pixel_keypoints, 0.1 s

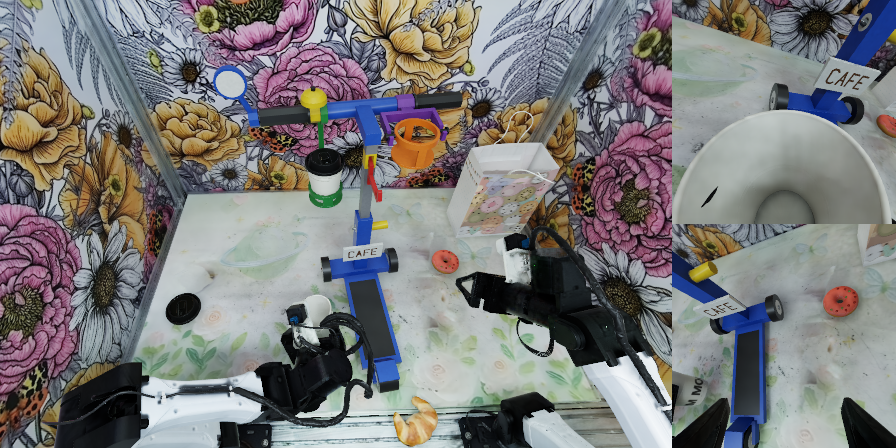R 290 126 699, -33 -7 94, 92 18 34, 81. L -42 219 768, 8 -50 86, 95 -21 -22, 78. Camera 860, 0 -64 -77

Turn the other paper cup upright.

R703609497634597512679593495 L476726516498648516459653494
